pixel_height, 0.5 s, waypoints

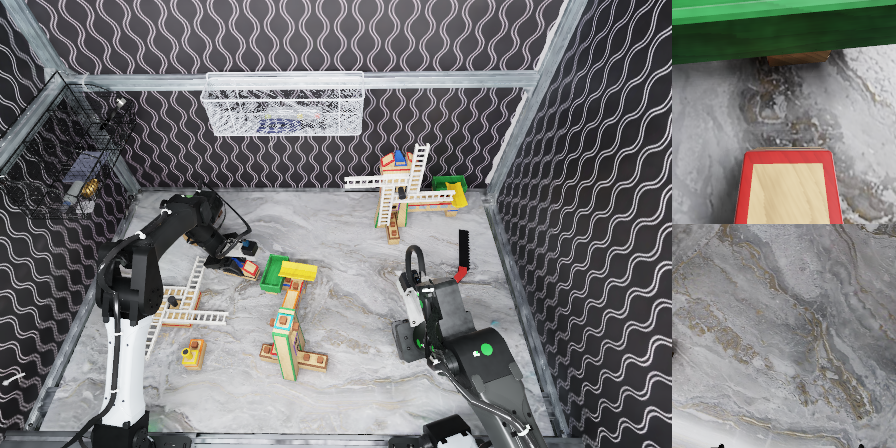R 135 710 294, -20 85 49, 95 5 30, 57. L -267 880 540, 48 87 -14, -26 -1 -97, 31. Camera 914, -1 79 62, 100 1 0

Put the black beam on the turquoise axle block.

R384325215512483525501 L237251131519494501469
